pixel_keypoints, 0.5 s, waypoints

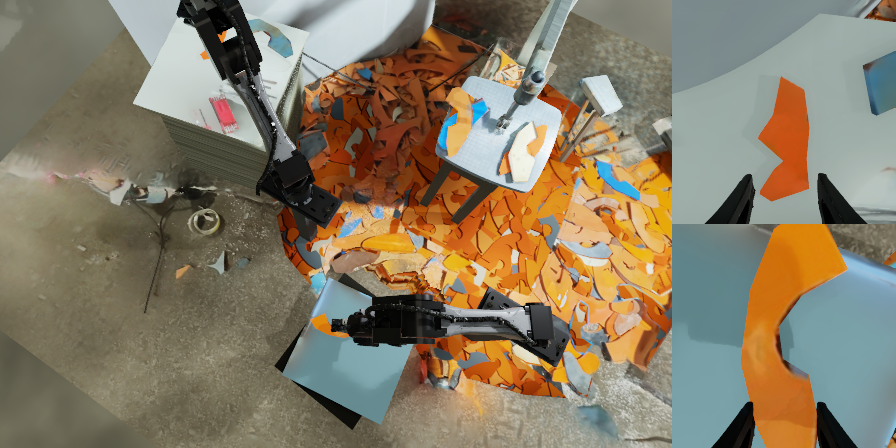R 59 315 1254, -41 25 88, 7 -95 30, 44. L -329 -513 1094, 2 13 99, 97 23 -5, 47. Camera 1420, 0 -28 -96

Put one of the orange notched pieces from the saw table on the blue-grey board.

R541655500521661506522651495 L360167505387216503366211504
